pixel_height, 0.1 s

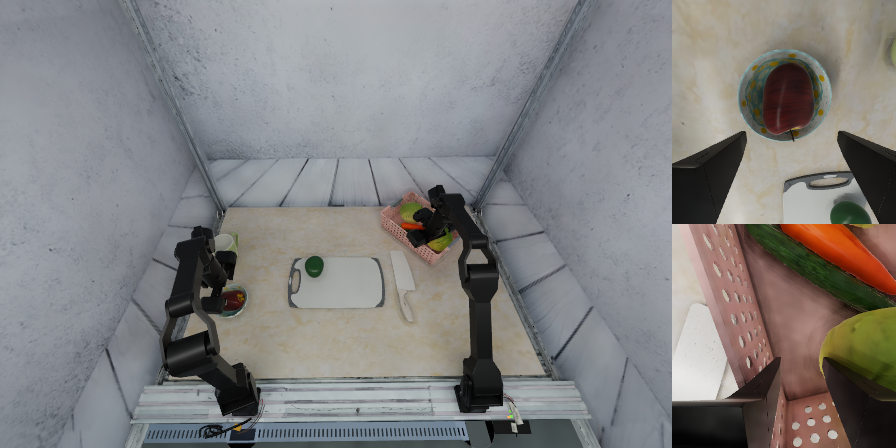R 339 839 640, -6 99 14, 90 -1 44, 34. L -340 774 402, 0 100 9, 2 -9 100, 77. Camera 902, 0 76 66, 100 1 0

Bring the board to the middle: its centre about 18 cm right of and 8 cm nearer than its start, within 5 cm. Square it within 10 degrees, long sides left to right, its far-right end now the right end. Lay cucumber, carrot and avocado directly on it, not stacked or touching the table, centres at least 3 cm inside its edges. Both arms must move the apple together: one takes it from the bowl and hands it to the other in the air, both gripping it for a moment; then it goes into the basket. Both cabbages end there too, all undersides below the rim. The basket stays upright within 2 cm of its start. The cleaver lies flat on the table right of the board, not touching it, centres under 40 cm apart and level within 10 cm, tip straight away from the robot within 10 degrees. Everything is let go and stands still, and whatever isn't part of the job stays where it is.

R427241063500500500512 L227290127500500500501
